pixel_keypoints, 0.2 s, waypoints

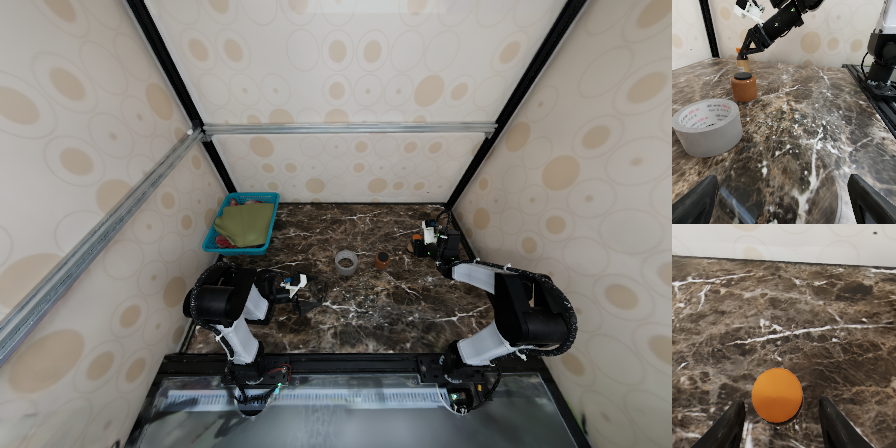R 352 73 860, -10 -26 96, 99 -8 8, 55. L -71 241 733, 97 -6 22, 19 73 -65, 93. Camera 798, 1 -64 -77

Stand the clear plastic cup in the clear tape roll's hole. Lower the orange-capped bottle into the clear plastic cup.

R596539508574524508589522506 L448605503484618513480578500
